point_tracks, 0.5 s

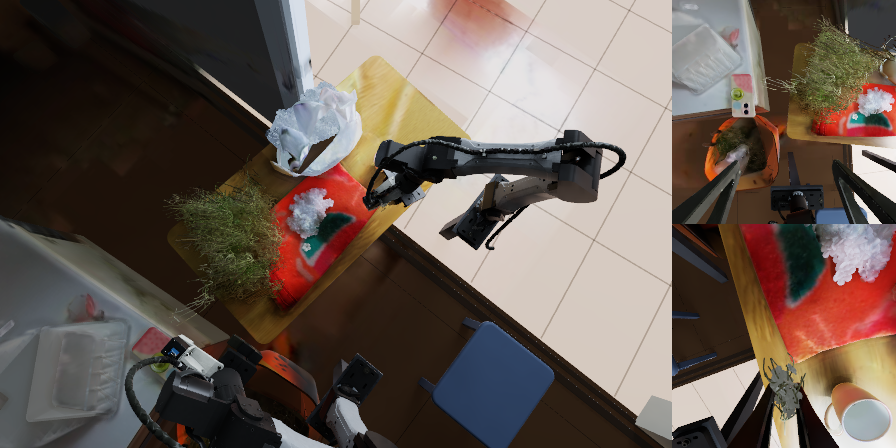R 136 -66 1031, -29 35 89, -51 -85 16, 23. L -217 253 758, -35 -14 92, 64 -75 13, 93. Camera 1089, 0 -16 -99
0: (411.5, 176.6, 0.924)
1: (394.2, 205.1, 1.028)
2: (385.2, 190.9, 1.035)
10: (225.6, 394.3, 0.647)
11: (239.4, 336.0, 0.765)
12: (197.9, 384.6, 0.750)

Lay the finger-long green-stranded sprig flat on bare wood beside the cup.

0: (452.4, 150.4, 0.961)
1: (428.4, 177.5, 1.066)
2: (422.6, 164.3, 1.072)
10: (225.7, 394.3, 0.647)
11: (239.5, 336.0, 0.765)
12: (198.0, 384.6, 0.750)
